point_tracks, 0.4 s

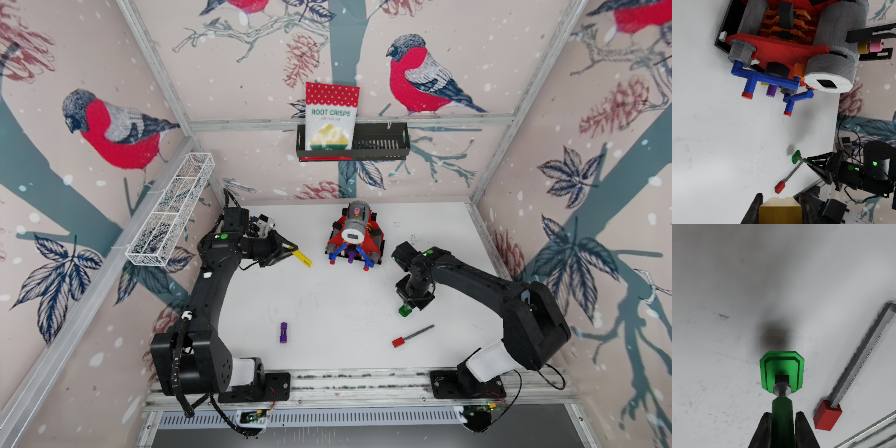R 233 258 840, -3 67 74, 62 59 -52, 13. L -132 77 781, 70 10 70, 61 -60 -52, 19. Camera 897, -2 -64 -77
0: (417.8, 285.4, 0.752)
1: (404.4, 300.3, 0.849)
2: (412.2, 307.8, 0.832)
10: (254.9, 248.0, 0.697)
11: (295.3, 246.0, 0.771)
12: (288.5, 253.2, 0.791)

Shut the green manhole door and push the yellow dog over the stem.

0: (376.5, 277.7, 0.697)
1: (375.6, 282.2, 0.811)
2: (381.4, 285.4, 0.804)
10: (254.9, 248.0, 0.697)
11: (294.1, 247.2, 0.775)
12: (289.7, 251.9, 0.788)
